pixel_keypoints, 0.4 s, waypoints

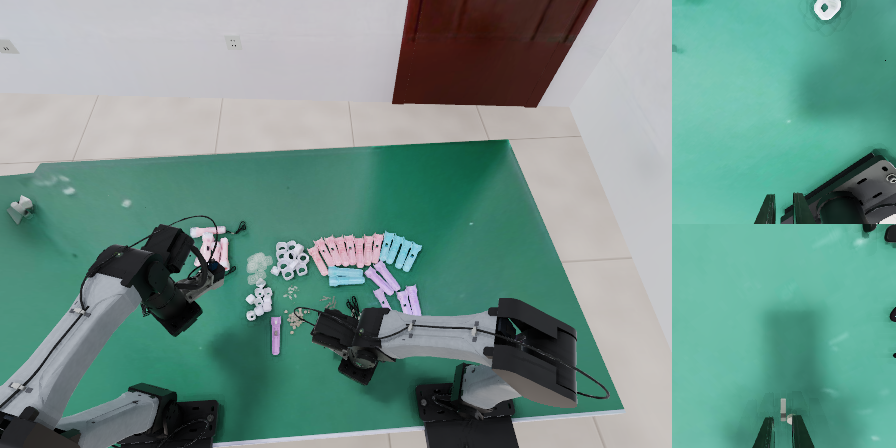R 50 305 832, -4 51 86, 46 -75 47, 12. L -303 194 766, 0 53 85, 75 56 -35, 12. Camera 900, 0 -52 -85

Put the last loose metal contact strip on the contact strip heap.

R527690519520722514528697517 L329610500356650500347635500
